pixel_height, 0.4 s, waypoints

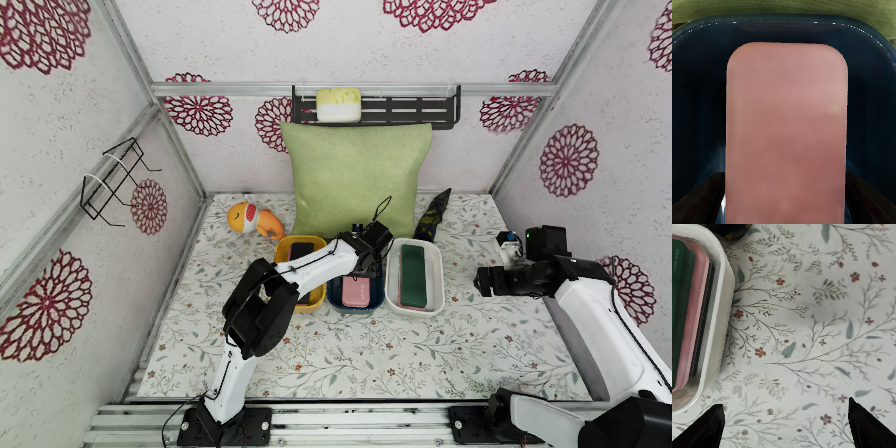R 401 641 341, -2 91 41, 100 1 2, 85. L 60 732 437, 3 91 40, 100 -1 -5, 86. Camera 793, 0 77 64, 100 0 0

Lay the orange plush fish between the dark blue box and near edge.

R495283152500500500501 L346254112502484497501
